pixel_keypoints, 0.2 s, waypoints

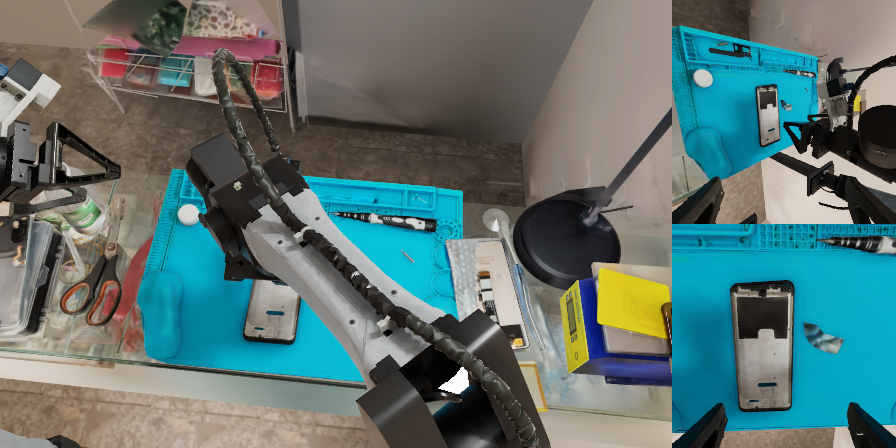R -62 55 707, 6 27 96, 99 6 -8, 85. L -261 -44 594, 72 12 69, 69 -23 -68, 87. Camera 753, 0 -47 -88

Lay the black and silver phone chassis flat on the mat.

R436525471407552476493562479 L133406500279416497237459502
